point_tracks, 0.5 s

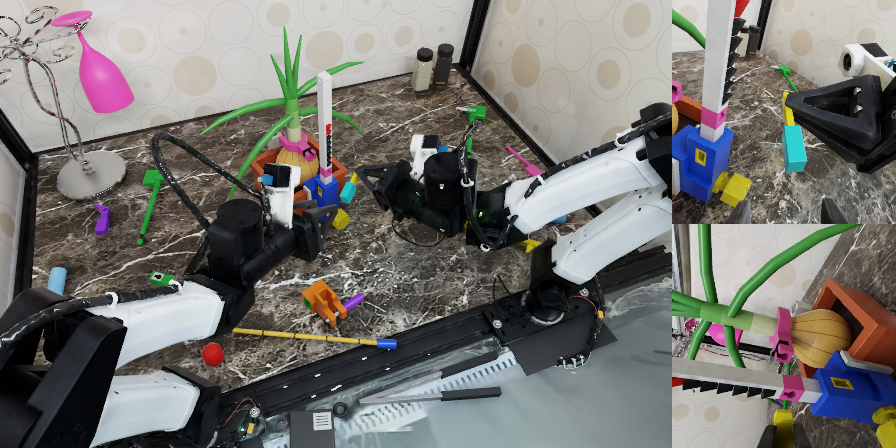R 49 -87 785, -70 -44 57, 36 48 80, 11. L -25 -23 737, 62 -49 62, 78 24 -58, 40. Camera 730, 0 -62 -78
0: (419.9, 201.8, 0.717)
1: (361.6, 168.4, 0.772)
2: (367.1, 178.6, 0.797)
10: (268.5, 248.3, 0.663)
11: (334.9, 214.0, 0.719)
12: (307.2, 205.9, 0.754)

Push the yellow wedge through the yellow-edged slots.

0: (420.6, 200.4, 0.712)
1: (363.6, 165.6, 0.769)
2: (366.6, 172.4, 0.785)
10: (268.5, 248.3, 0.663)
11: (334.7, 213.9, 0.720)
12: (307.4, 206.0, 0.754)
